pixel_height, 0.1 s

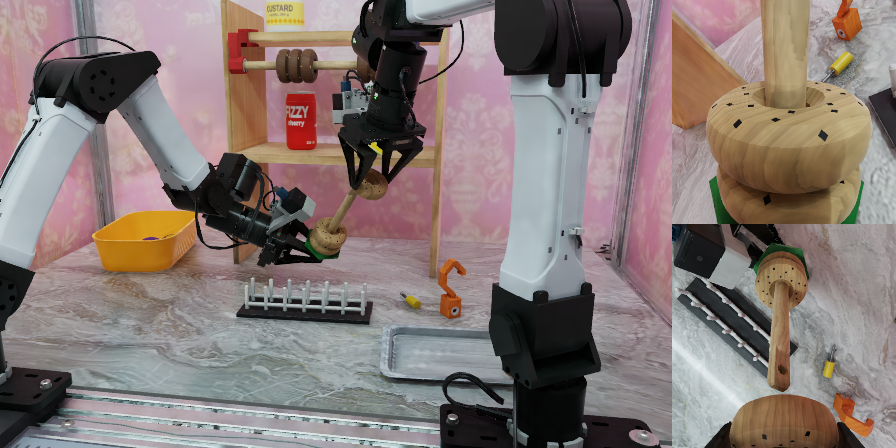R 51 141 816, -19 92 33, 82 -3 57, 55. L -33 293 937, 92 40 3, -20 51 -83, 20. Camera 358, 0 25 97, 100 0 0

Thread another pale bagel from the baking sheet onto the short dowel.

R365172223505502504488 L317252065500500500488
